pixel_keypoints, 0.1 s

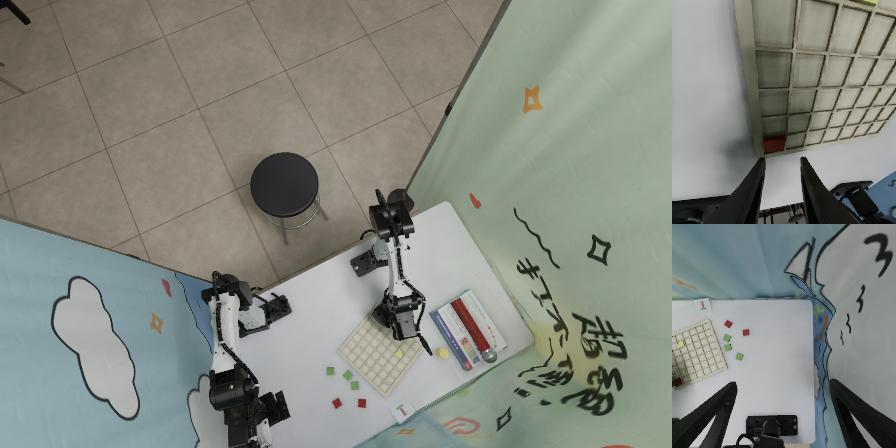R -171 505 954, 22 65 73, -89 43 -12, 94. L 151 304 1281, -24 36 90, -60 67 -43, 36. Camera 1358, 0 -25 -97

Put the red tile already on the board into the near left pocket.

R415777500 L557625499538645496549623500
